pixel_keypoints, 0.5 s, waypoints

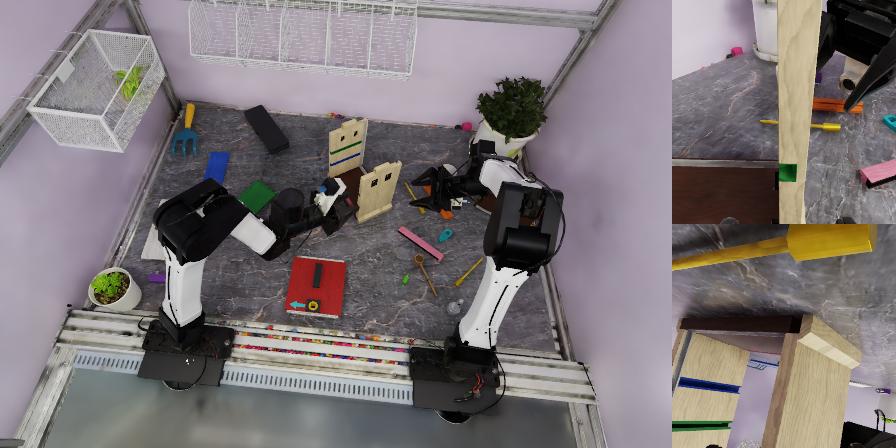R 213 -82 978, -77 9 63, -14 94 -30, 52. L 35 -54 934, 86 -33 40, 49 76 -43, 40. Camera 888, 2 -50 -87

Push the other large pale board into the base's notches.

R622444500580438499578471501 L471492499517481501508458497
